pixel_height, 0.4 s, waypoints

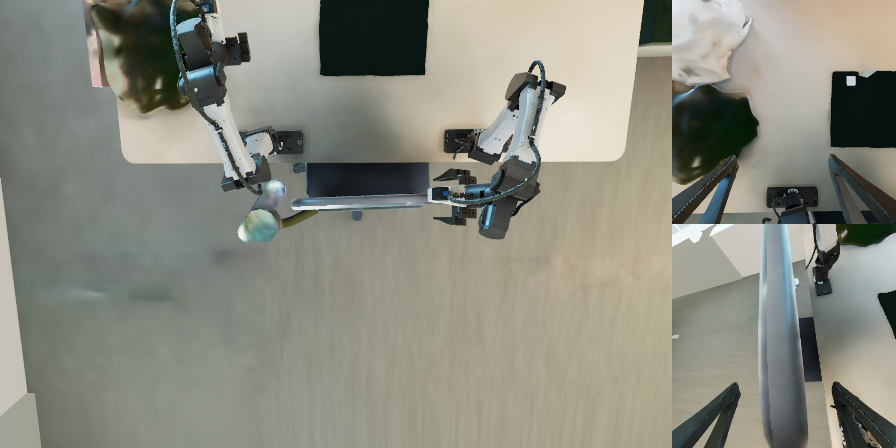R 180 1292 -245, -73 66 -20, -1 28 96, 92. L -338 1306 138, 1 89 46, 100 -3 4, 93. Camera 1602, -6 97 -23, 100 6 0

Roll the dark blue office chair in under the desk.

R434199369504503521501 L225038296500500500501
